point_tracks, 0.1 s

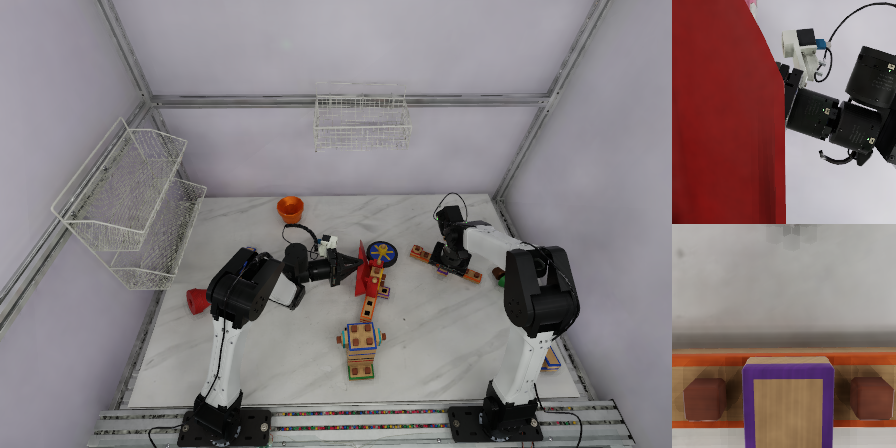R 333 132 991, 12 44 89, 88 36 -30, 55. L 65 110 913, 97 -15 18, 3 -70 -71, 3. Camera 878, 0 -65 -76
0: (453.1, 253.0, 0.885)
1: (433.2, 262.3, 1.003)
2: (457.4, 272.3, 0.980)
10: (317.1, 270.3, 0.892)
11: (359.3, 260.5, 0.905)
12: (358.7, 265.5, 0.922)

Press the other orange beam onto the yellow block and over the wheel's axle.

0: (452.0, 253.8, 0.890)
1: (432.1, 263.5, 1.007)
2: (456.4, 273.5, 0.984)
10: (317.1, 270.7, 0.893)
11: (359.3, 261.4, 0.909)
12: (358.7, 265.8, 0.923)
